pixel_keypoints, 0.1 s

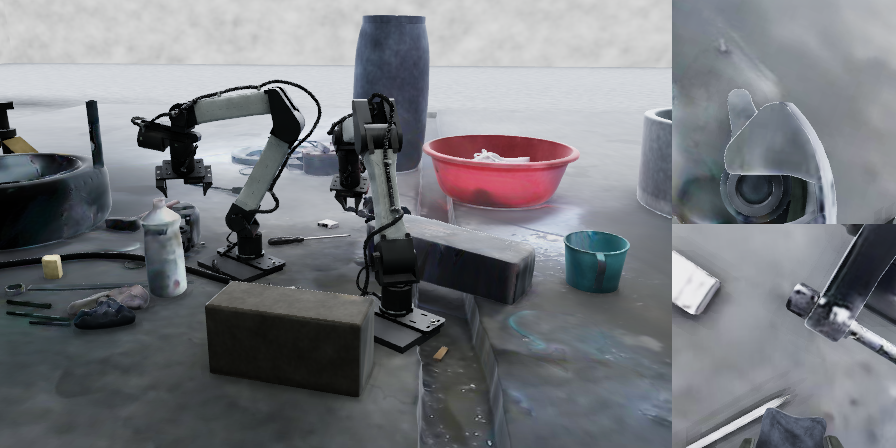R 43 -48 1653, 6 74 67, 97 11 -20, 30. L -396 -84 1534, -14 65 75, 97 -7 24, 92. Camera 558, 0 -95 -31

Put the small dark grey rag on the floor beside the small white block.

R506431520507480517513481520 L353404491378450494332455491
